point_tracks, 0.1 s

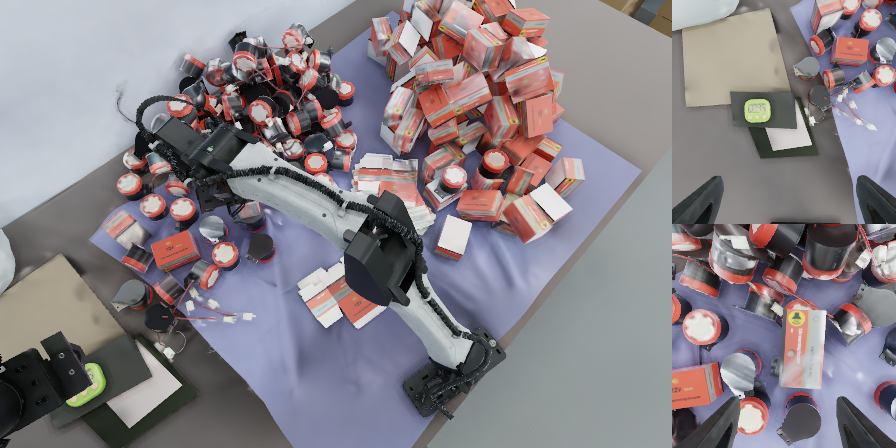R -194 -61 756, -14 5 99, 96 -23 15, 68. L -355 181 469, -26 4 97, 85 -47 24, 94. Camera 800, 0 -43 -90
0: (225.6, 182.0, 0.638)
1: (210.7, 197.0, 0.750)
2: (257.0, 186.7, 0.763)
10: (-29.0, 421.3, 0.353)
11: (83.5, 350.3, 0.483)
12: (-16.1, 405.1, 0.455)

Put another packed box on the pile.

0: (227.8, 179.8, 0.647)
1: (216.6, 193.5, 0.762)
2: (261.9, 185.5, 0.770)
10: (-29.0, 421.4, 0.353)
11: (83.6, 350.3, 0.483)
12: (-16.1, 405.1, 0.455)
